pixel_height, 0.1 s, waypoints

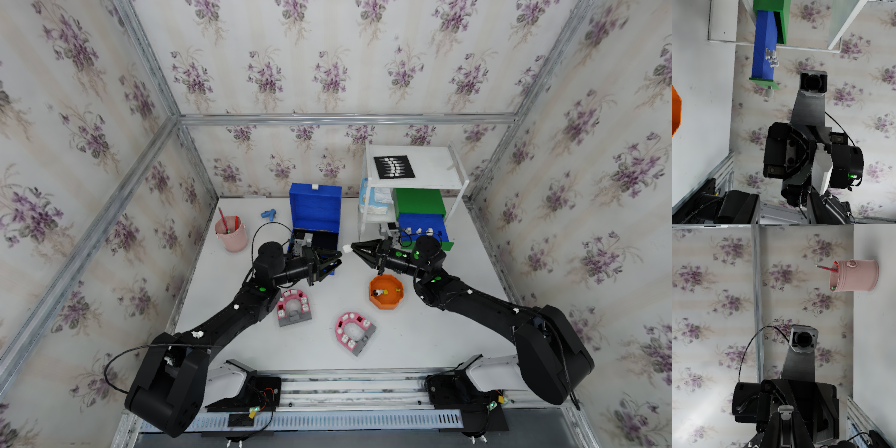R 63 611 420, -93 1 36, 0 100 -3, 7. L 11 633 398, 93 8 36, 4 -99 11, 28. Camera 882, 1 77 63, 100 -1 0

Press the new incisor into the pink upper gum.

R356247270499500500494 L337253276510500496501
